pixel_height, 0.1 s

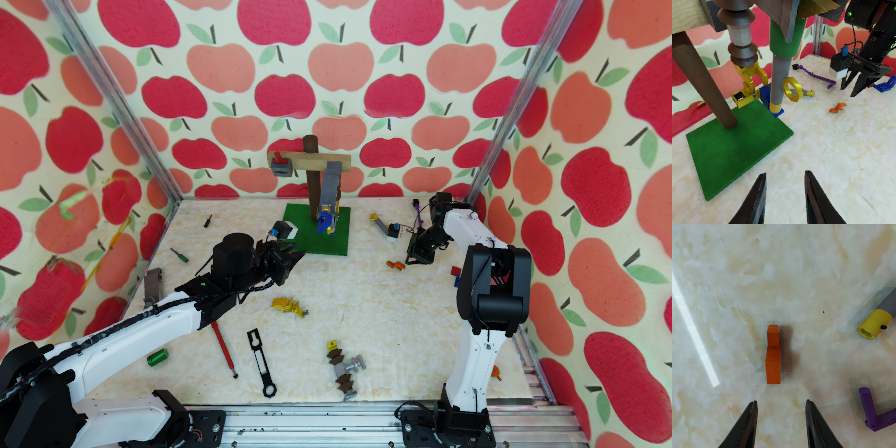R 225 727 482, -32 94 14, 34 -3 94, 36. L -102 577 402, 62 37 69, 71 10 -70, 29. Camera 798, 0 76 65, 100 0 0

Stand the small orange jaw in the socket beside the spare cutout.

R409258070498498501501 L296251220500500500499
